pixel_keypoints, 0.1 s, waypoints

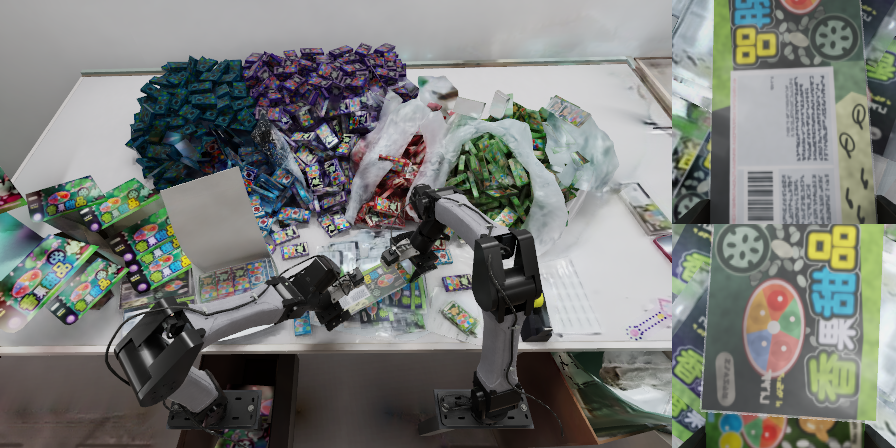R 182 118 948, -33 71 62, -51 -69 51, 80. L 8 197 899, 48 23 85, 46 76 -46, 86. Camera 917, -3 -56 -83

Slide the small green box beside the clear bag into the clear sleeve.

R585520501574584503554547498 L479611500512638503495591498
